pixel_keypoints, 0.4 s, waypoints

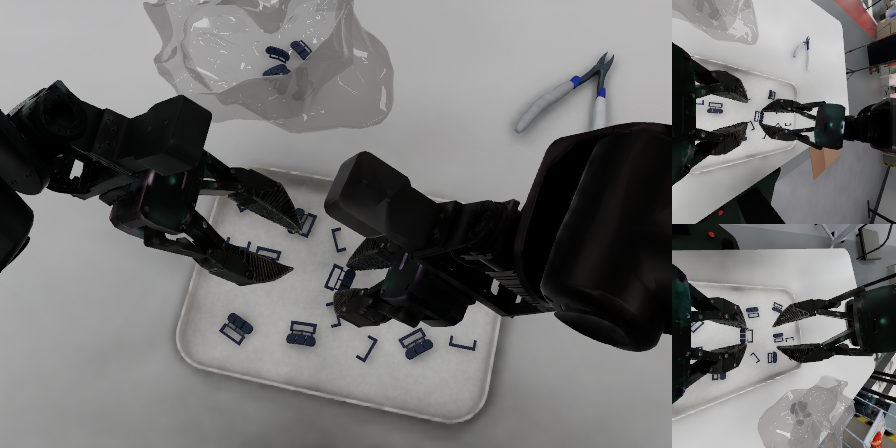R 14 54 846, -48 12 87, 39 -86 34, 27. L -46 22 832, 74 38 56, -20 91 -35, 36. Camera 852, -7 -37 -92

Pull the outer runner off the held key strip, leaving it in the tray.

R587563504506610502517559498 L384493527475619522493532522
